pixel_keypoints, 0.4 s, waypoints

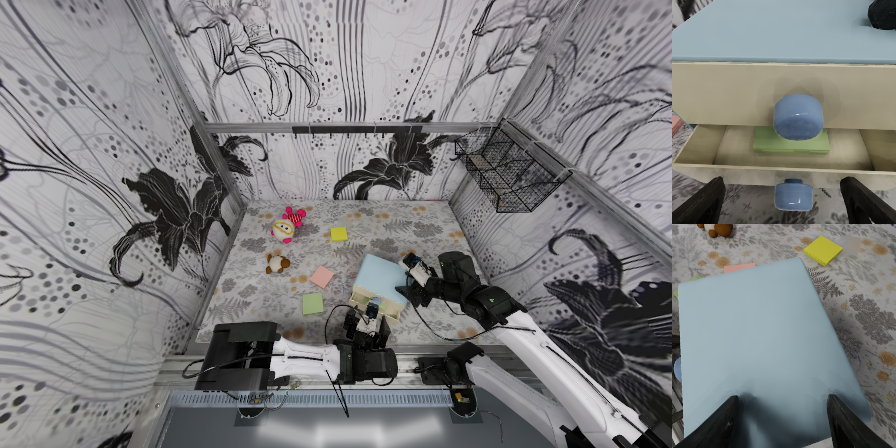R 220 185 649, -54 8 84, 66 -58 48, 66. L 109 297 664, 34 -36 87, 93 29 -24, 87. Camera 799, 0 -64 -77

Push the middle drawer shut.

R602603523561612515575580524 L530663548555631538522610542
